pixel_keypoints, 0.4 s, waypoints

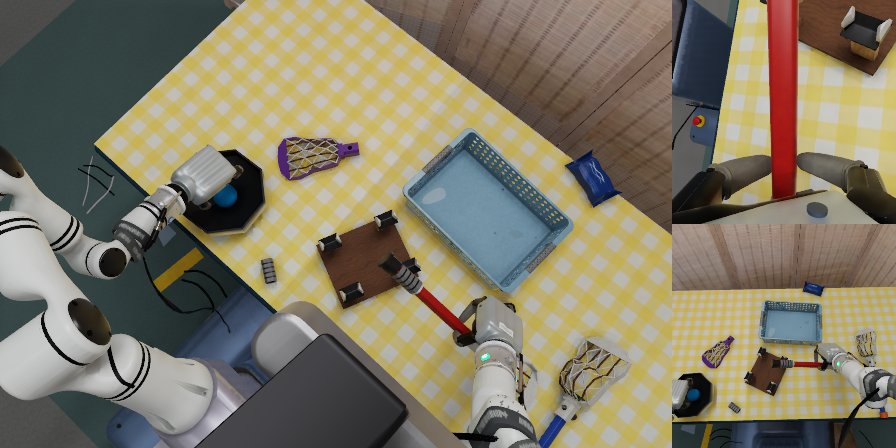R 221 187 945, -54 26 80, 49 -67 55, 17, tips -10 80 127, -9 121 133, -15 89 80, -33 88 75, -52 93 72. L -237 -71 1080, 1 23 97, 65 -74 17, 72, tips -7 57 130, -6 147 139, 5 90 80, 22 91 75, 41 97 72. Camera 1110, 0 -23 -97

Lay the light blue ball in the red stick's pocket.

R666631497614654502617641493i500500500 L372420500400426499372471500t500500500i500500500
